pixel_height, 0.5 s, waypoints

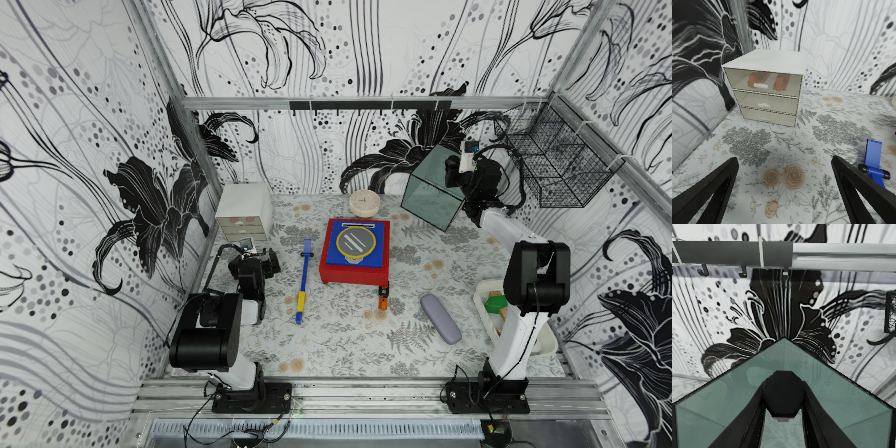R 373 608 752, -11 12 99, 99 -2 11, 36. L -268 793 521, -21 32 92, 97 -2 23, 94. Camera 901, -1 77 63, 100 1 0

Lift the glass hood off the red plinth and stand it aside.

R446172251507495502485 L255255108
